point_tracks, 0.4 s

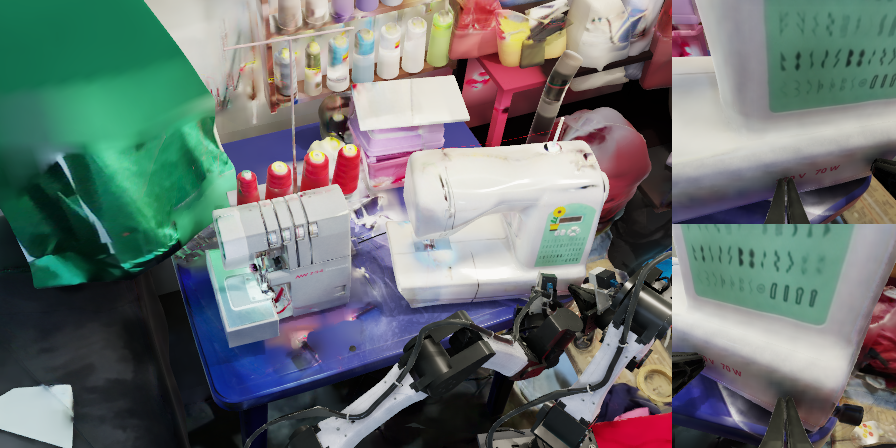R 515 142 1552, -49 -55 68, 86 -41 30, 0. L 427 146 1540, 13 -61 78, 99 8 -9, 0. Camera 1338, 0 -64 -77
0: (615.6, 325.4, 1.470)
1: (570.1, 291.8, 1.549)
2: (577.2, 287.8, 1.555)
10: (540.2, 332.7, 1.446)
11: (539.6, 292.3, 1.539)
12: (530.1, 291.4, 1.541)

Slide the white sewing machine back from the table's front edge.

0: (616.5, 313.1, 1.481)
1: (572.7, 280.0, 1.562)
2: (579.9, 276.0, 1.567)
10: (532.4, 324.4, 1.466)
11: (528.3, 284.2, 1.559)
12: (519.0, 283.8, 1.560)
